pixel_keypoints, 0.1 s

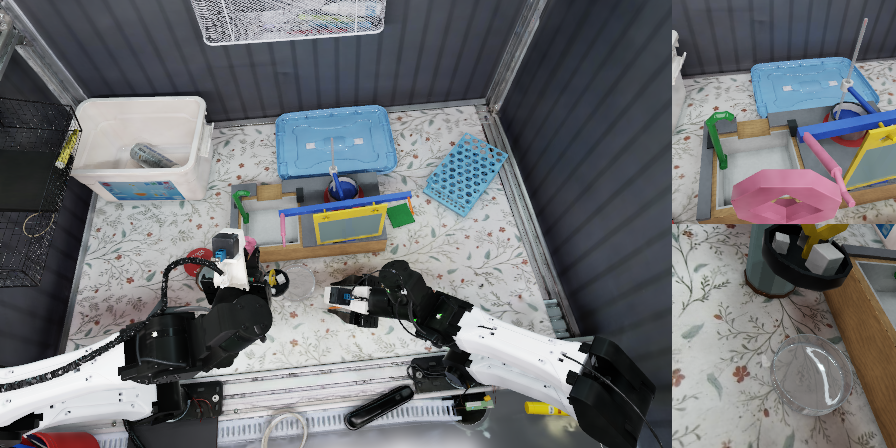R -2 154 831, -83 2 55, 12 -97 22, 50. L -145 51 681, 12 -68 72, 99 7 -10, 14. Camera 923, -2 -46 -89

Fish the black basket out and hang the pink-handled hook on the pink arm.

R567608533514645514512590521 L414645548429557544418558540
